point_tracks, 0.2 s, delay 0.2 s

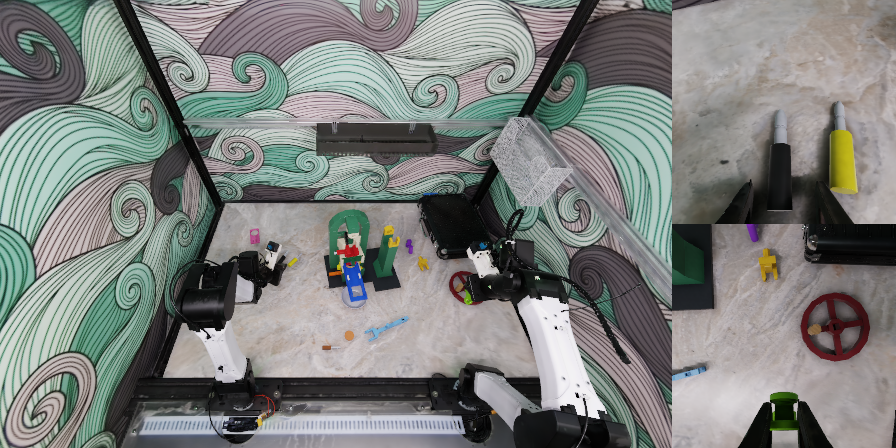R 377 173 766, -7 22 97, 99 -10 9, 19. L -210 148 1017, 32 -22 92, 91 33 -24, 42. Camera 887, 0 -64 -76
0: (499.1, 286.1, 0.649)
1: (464.7, 286.9, 0.764)
2: (477.8, 285.1, 0.768)
10: (260.6, 277.0, 0.906)
11: (286.5, 267.1, 1.009)
12: (271.9, 261.0, 1.024)

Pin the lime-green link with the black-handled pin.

0: (499.1, 286.2, 0.649)
1: (467.9, 286.5, 0.765)
2: (474.7, 285.6, 0.767)
10: (260.9, 276.2, 0.909)
11: (286.6, 266.5, 1.013)
12: (271.8, 260.5, 1.028)
